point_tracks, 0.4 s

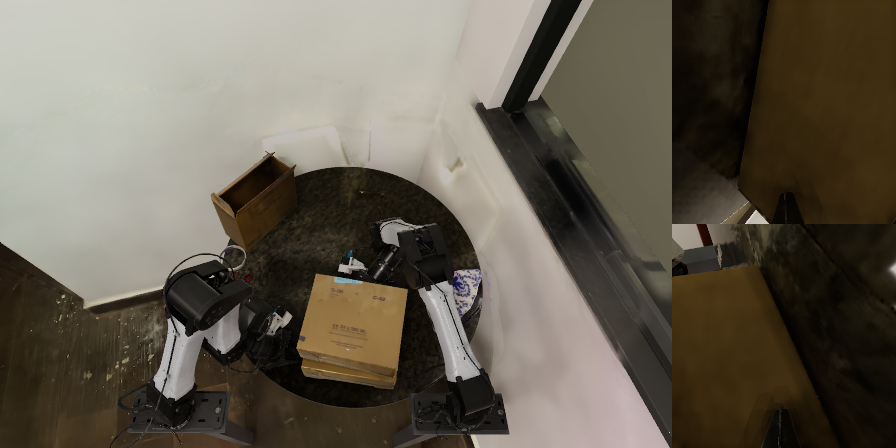R 57 224 1130, -58 81 2, 43 28 86, 0. L -91 341 1032, 80 41 44, 60 -54 -59, 0. Camera 1114, 2 -53 -85
0: (381.4, 269.2, 1.127)
1: (354.9, 303.5, 1.121)
2: (357.6, 304.3, 1.138)
10: (259.1, 344.2, 0.979)
11: (302.7, 356.0, 1.026)
12: (298.4, 358.7, 1.038)

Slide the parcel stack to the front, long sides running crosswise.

0: (381.5, 267.9, 1.111)
1: (356.6, 304.2, 1.105)
2: (359.2, 304.7, 1.122)
10: (259.2, 346.2, 0.977)
11: (303.5, 355.3, 1.026)
12: (299.3, 358.7, 1.037)
